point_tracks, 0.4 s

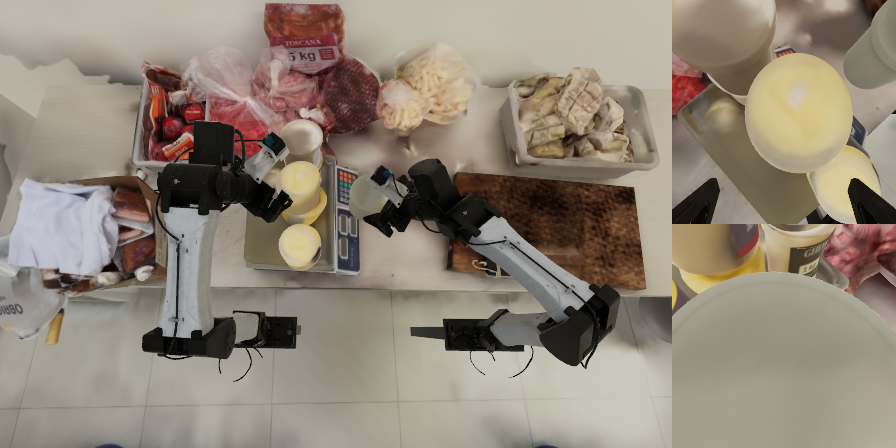R 102 -46 787, -63 -8 77, 53 -77 35, 93. L -138 -73 700, 38 -6 92, 75 60 -27, 95. Camera 954, -1 -30 -95
0: (418.7, 206.7, 0.695)
1: (366.4, 222.9, 0.768)
2: (388.8, 187.9, 0.807)
10: (235.2, 187.3, 0.589)
11: (291.2, 205.6, 0.684)
12: (254.2, 175.1, 0.715)

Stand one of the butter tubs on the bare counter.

0: (427.5, 187.3, 0.776)
1: (382.1, 185.0, 0.861)
2: (409.1, 164.9, 0.882)
10: (239.1, 188.2, 0.591)
11: (295.3, 207.7, 0.683)
12: (260.0, 176.1, 0.718)
